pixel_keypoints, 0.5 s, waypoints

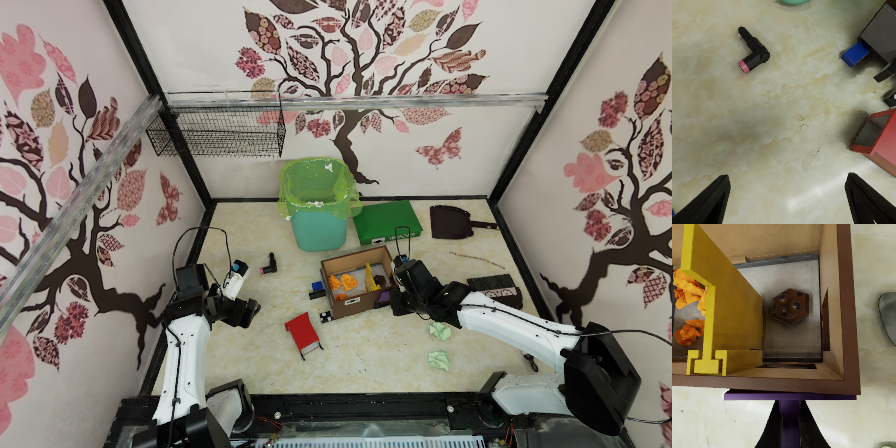R 167 209 850, -27 18 95, 95 -11 29, 12. L -251 211 815, 25 12 96, 91 31 -28, 85. Camera 889, -1 -64 -76

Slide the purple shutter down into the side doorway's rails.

R574616504555613510561611504 L379626500425629499391605501
